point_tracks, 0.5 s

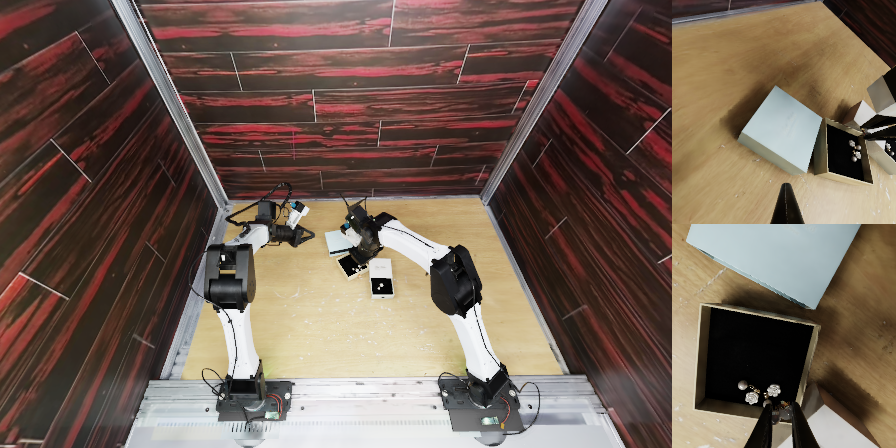R 89 121 966, -11 47 88, 77 -52 37, 15. L -87 40 990, 82 7 57, 53 28 -80, 0. Camera 892, -3 -63 -78
0: (368.8, 244.8, 0.861)
1: (357.7, 261.4, 0.960)
2: (365.1, 255.7, 0.973)
10: (280.6, 233.3, 0.921)
11: (313.1, 236.1, 0.982)
12: (310.5, 234.3, 0.998)

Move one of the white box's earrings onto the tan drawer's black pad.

0: (365.5, 243.8, 0.863)
1: (353.7, 259.3, 0.964)
2: (361.1, 254.0, 0.976)
10: (280.6, 233.4, 0.921)
11: (313.1, 236.1, 0.982)
12: (310.5, 234.3, 0.998)
